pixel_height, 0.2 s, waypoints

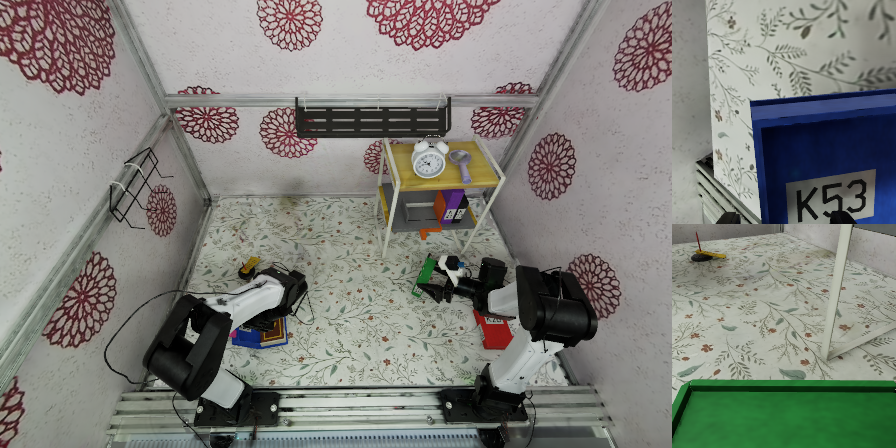R 275 798 461, -85 23 48, 49 -2 87, 77. L -259 793 315, -69 72 7, 72 69 8, 42. Camera 880, 0 77 64, 100 0 0

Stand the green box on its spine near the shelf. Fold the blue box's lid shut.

R424277071496499501489 L245318087508502458513
